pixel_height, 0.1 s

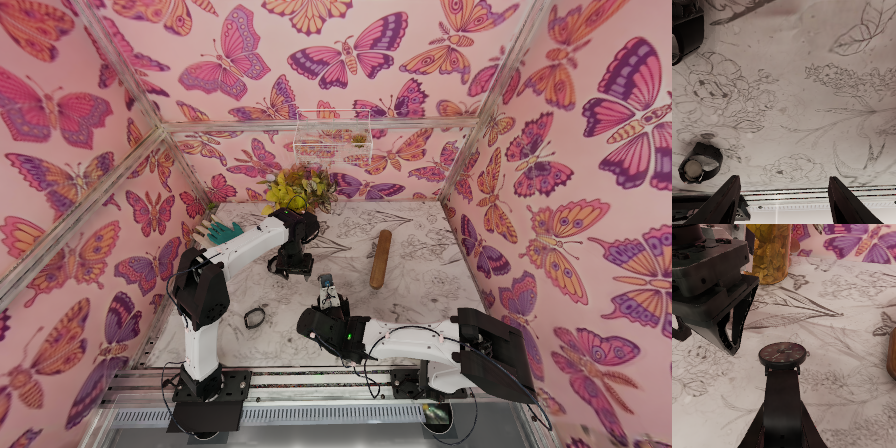R -33 661 270, -18 49 85, 98 1 21, 20. L -135 681 335, -1 98 -17, 100 0 -9, 65. Camera 798, -1 77 64, 100 1 0

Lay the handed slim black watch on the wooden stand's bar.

R346286150501514497489 L289278125505547494501
